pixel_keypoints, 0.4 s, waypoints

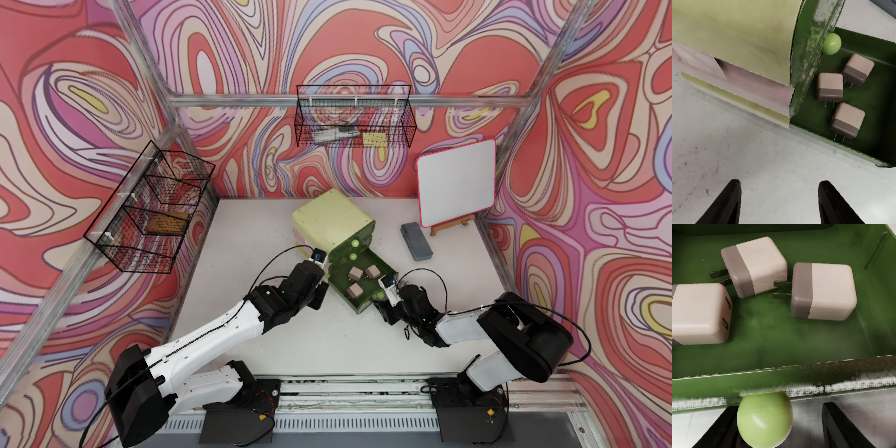R 156 250 921, -45 -9 89, 82 -44 37, 51. L -58 168 796, 25 -6 97, 90 37 -21, 50. Camera 883, 0 -64 -77

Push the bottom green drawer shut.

R557611539524594519536578518 L442600487472600486448585492
